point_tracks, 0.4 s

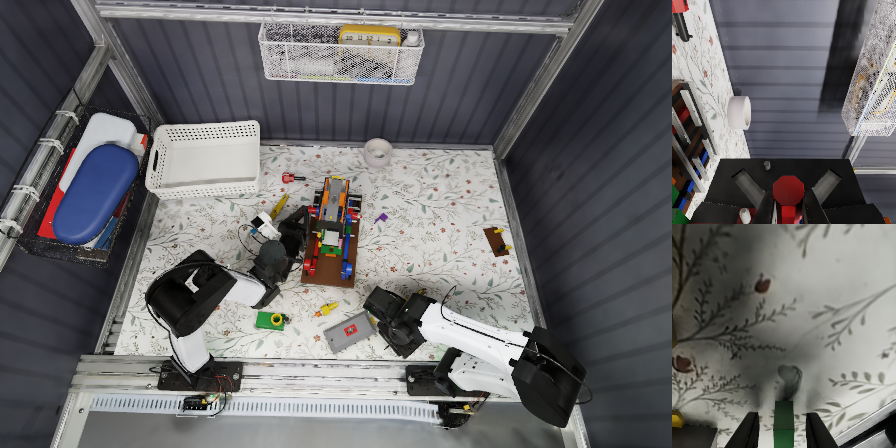R 150 299 934, -2 48 88, 63 69 -36, 30. L -85 -30 961, 33 -83 46, 2 -48 -88, 17. Camera 981, 2 -48 -88
0: (402.9, 329.6, 0.829)
1: (387.7, 332.4, 0.943)
2: (401.1, 348.0, 0.925)
10: (286.3, 251.6, 0.906)
11: (303.6, 209.0, 0.945)
12: (304.4, 216.0, 0.977)

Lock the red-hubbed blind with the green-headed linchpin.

0: (402.7, 329.6, 0.830)
1: (391.9, 337.4, 0.939)
2: (397.2, 343.6, 0.931)
10: (286.3, 251.7, 0.906)
11: (303.8, 210.8, 0.953)
12: (304.3, 214.6, 0.970)
